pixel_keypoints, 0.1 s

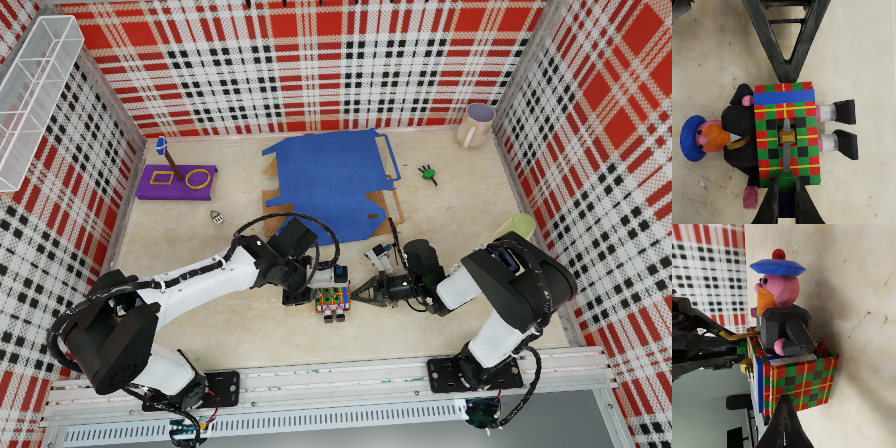R 46 170 859, -93 23 28, 35 40 85, 0. L -46 156 833, 43 45 79, 2 87 -50, 13. Camera 874, 0 -52 -86

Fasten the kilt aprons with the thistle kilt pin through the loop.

R569593498518607497520609497 L459571501488600508487588499
